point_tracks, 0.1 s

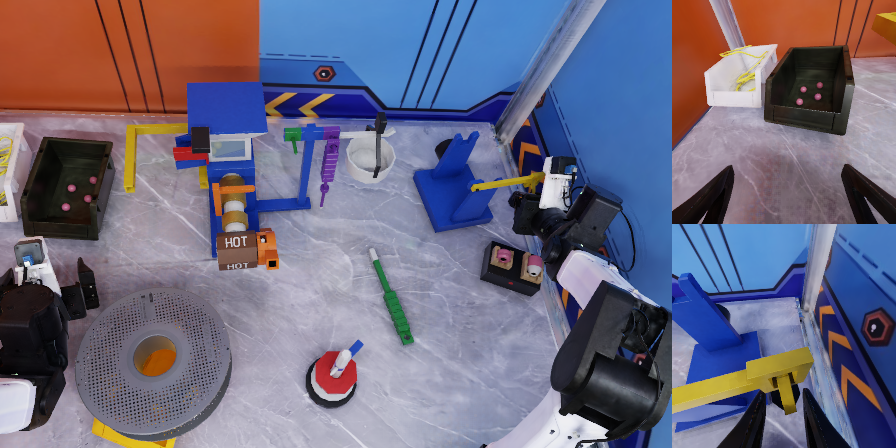R 360 -50 950, -9 -49 87, 99 8 14, 32. L -459 74 796, -39 -58 72, 91 -14 38, 94. Camera 847, 14 -50 -85
0: (555.5, 229.6, 0.846)
1: (513.0, 196.6, 0.946)
2: (538.8, 199.0, 0.954)
10: (44.7, 325.1, 0.710)
11: (86.5, 264.3, 0.818)
12: (5.1, 277.2, 0.774)

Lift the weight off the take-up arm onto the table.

0: (555.5, 229.6, 0.846)
1: (514.2, 196.6, 0.946)
2: (537.7, 198.9, 0.953)
10: (44.7, 325.0, 0.710)
11: (86.5, 264.2, 0.818)
12: (5.0, 277.1, 0.774)
